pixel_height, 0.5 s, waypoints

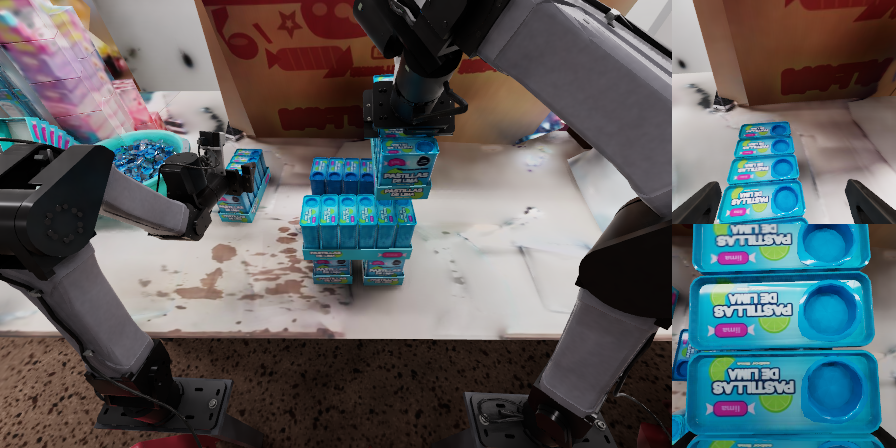R 101 241 429, 5 78 62, 100 -3 -4, 81. L -265 413 584, 17 14 98, 98 2 -17, 91. Camera 564, -2 74 67, 100 3 0

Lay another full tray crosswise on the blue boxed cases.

R401129323500500500481 L228168144499490497501
